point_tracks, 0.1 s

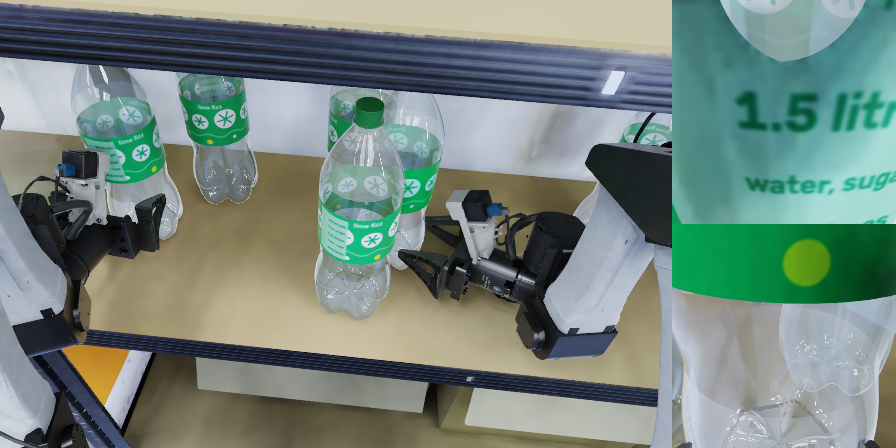R 117 21 677, -83 -35 43, 55 -61 57, 70. L -294 -39 677, 20 -60 78, 98 16 -12, 91. Camera 549, 3 -70 -72
0: (500.3, 271.9, 0.626)
1: (403.0, 259.8, 0.651)
2: (431.4, 219.7, 0.703)
10: (78.0, 250.7, 0.583)
11: (166.5, 202.8, 0.670)
12: (94.1, 190.6, 0.683)

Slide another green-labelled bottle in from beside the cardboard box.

0: (492.3, 272.5, 0.625)
1: (394.6, 263.6, 0.645)
2: (420.9, 222.1, 0.699)
10: (78.3, 250.9, 0.583)
11: (167.2, 203.4, 0.670)
12: (94.4, 191.2, 0.684)
